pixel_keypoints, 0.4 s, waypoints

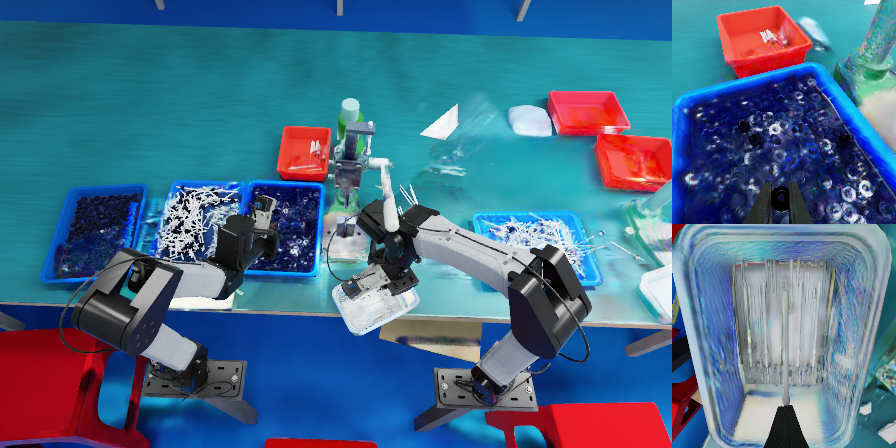R 109 138 909, -10 56 83, -46 -76 45, 2. L -155 4 1002, 32 -43 84, 92 33 -18, 13. Camera 904, 1 -52 -85

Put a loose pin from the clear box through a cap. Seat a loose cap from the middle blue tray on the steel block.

R581546502556590495555581493 L414539458449504452442496449
